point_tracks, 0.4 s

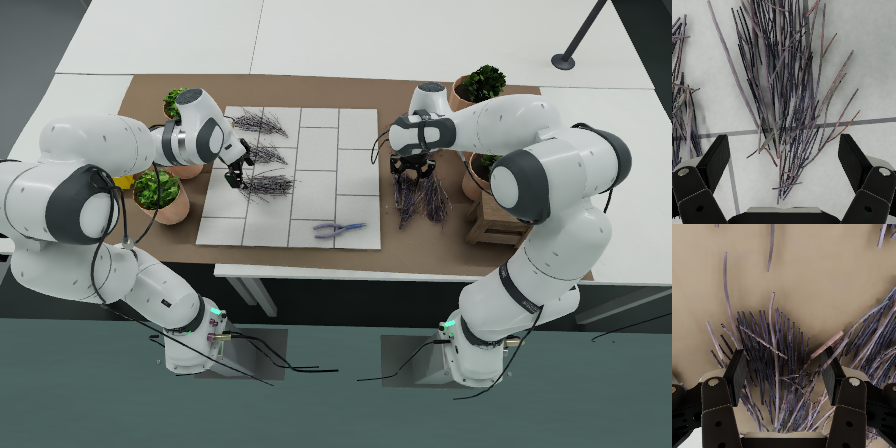R 235 -139 1218, -4 62 79, 98 16 -8, 57. L -278 -150 1180, 21 46 86, -12 89 -44, 87. Camera 1036, 0 -45 -89
0: (414.9, 153.7, 1.124)
1: (395.7, 179.8, 1.221)
2: (419.3, 183.5, 1.215)
10: (231.3, 153.3, 1.076)
11: (244.6, 191.2, 1.156)
12: (252.3, 163.1, 1.203)

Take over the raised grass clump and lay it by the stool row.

0: (414.9, 153.8, 1.124)
1: (393.6, 179.6, 1.222)
2: (421.5, 183.9, 1.214)
10: (234.2, 160.7, 1.107)
11: (246.9, 197.1, 1.187)
12: (254.3, 169.5, 1.234)
